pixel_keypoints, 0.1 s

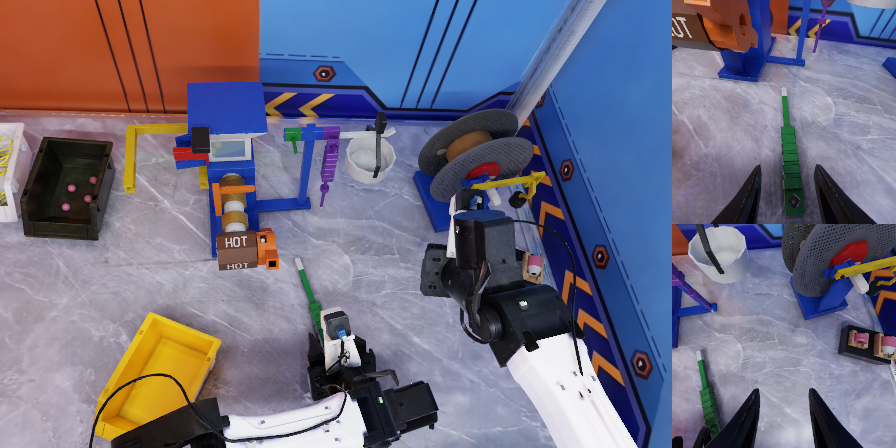R 162 52 757, -7 -19 98, 99 9 9, 43. L -15 182 811, -30 -52 80, 95 -22 22, 47. Camera 847, 14 -50 -85

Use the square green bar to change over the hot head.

R633588500585548500627553500 L516759519505662511470676507
